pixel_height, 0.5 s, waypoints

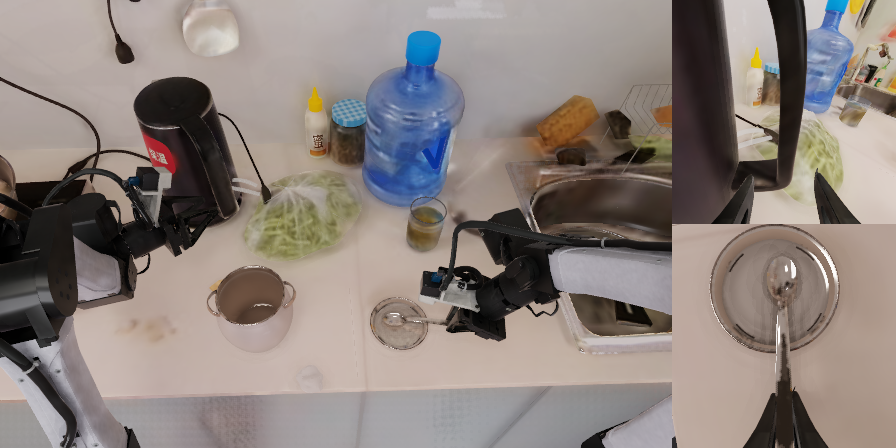R 196 706 363, -44 89 7, 16 0 99, 10. L -236 606 541, 76 8 65, 65 -18 -74, 45. Camera 725, 0 77 64, 100 0 0

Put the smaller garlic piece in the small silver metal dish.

R453324019500500500490 L154228077464490557501
